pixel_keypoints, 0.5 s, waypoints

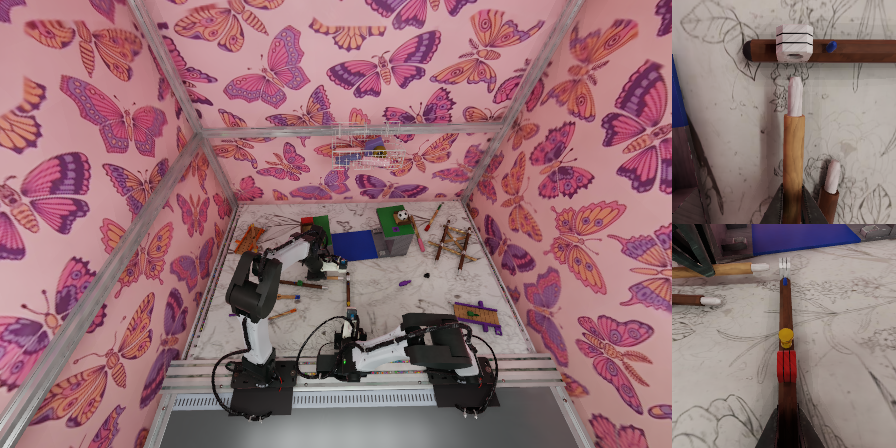R 45 341 839, 0 -35 94, 100 3 1, 12. L -45 205 936, 30 61 73, -3 77 -64, 11. Camera 886, -1 -64 -77

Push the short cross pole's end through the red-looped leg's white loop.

R515689499510645499515646499 L478557505489582509490576501
